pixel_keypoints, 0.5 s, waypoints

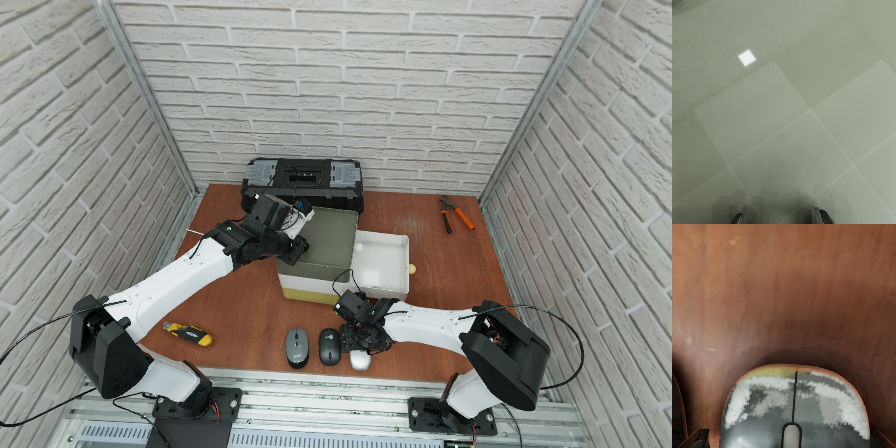R 62 326 825, -14 53 84, 99 1 16, 67. L -93 53 784, 40 8 91, 79 47 -39, 31. Camera 859, 1 -64 -77

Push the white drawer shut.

R558655401523666413557658428 L438534512469546513457533509
